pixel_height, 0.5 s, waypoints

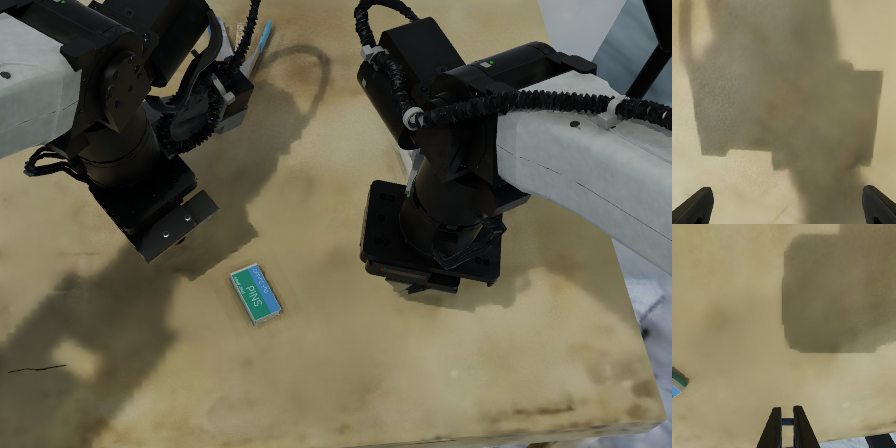R 151 641 332, -2 100 2, 99 2 -13, 8. L -70 651 399, 12 97 20, 67 7 -74, 93. Camera 703, 12 85 51, 99 -14 0

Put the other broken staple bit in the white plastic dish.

R437162083522498504496 L141192059501501500501
